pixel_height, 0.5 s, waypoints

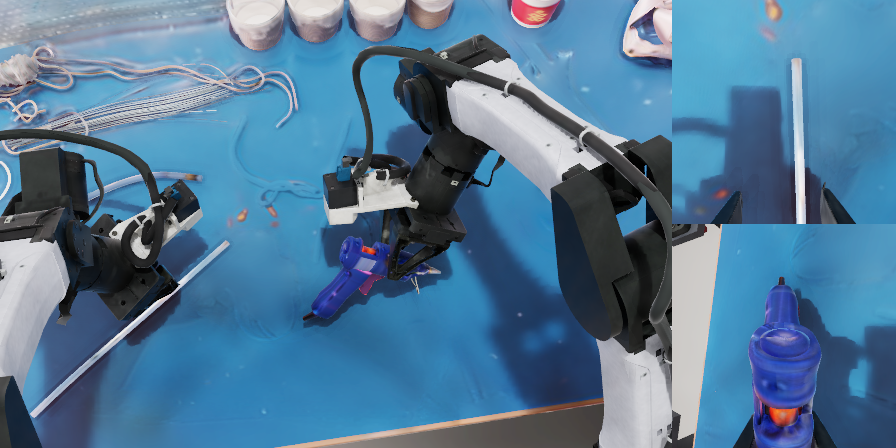R 45 830 278, -41 75 -53, -23 48 85, 25. L -224 861 277, 30 93 22, 66 -4 -75, 43. Camera 904, -2 93 36, 100 2 0

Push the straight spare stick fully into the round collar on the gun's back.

R392262074500500500475 L157276060505495500501
